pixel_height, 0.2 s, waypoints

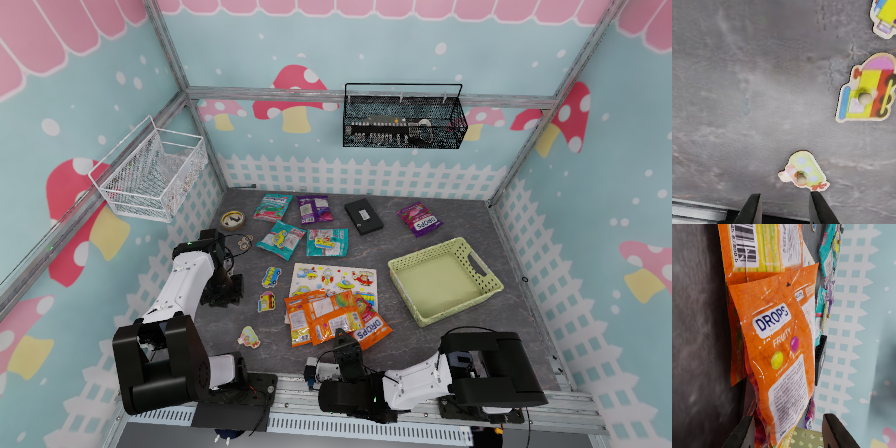R 22 773 242, -27 36 89, -11 -93 35, 42. L -282 732 323, 0 100 0, 98 0 20, 28. Camera 833, 1 77 64, 100 -1 0

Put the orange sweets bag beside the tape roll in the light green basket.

R337331050498498498501 L232303101500500500499
